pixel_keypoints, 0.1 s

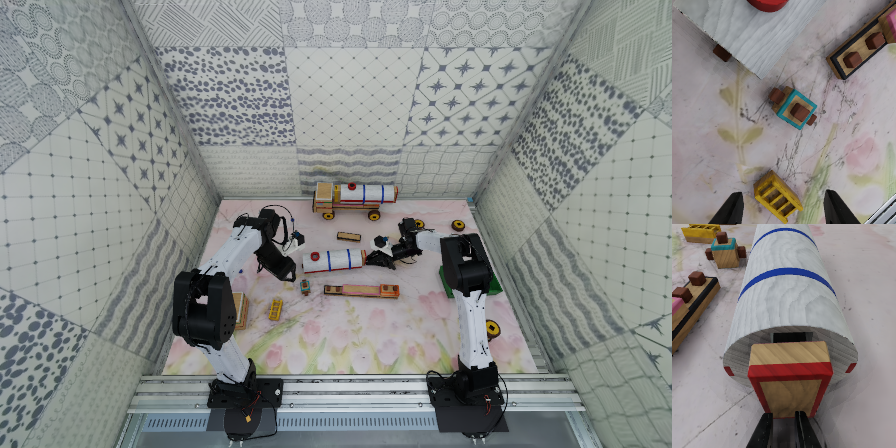R 123 137 1015, -91 32 27, -9 -77 63, 13. L -157 162 871, 30 63 72, 73 34 -60, 50. Camera 894, 0 -63 -78

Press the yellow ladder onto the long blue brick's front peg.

R564540500533558503532551497 L433552500452593500438583484
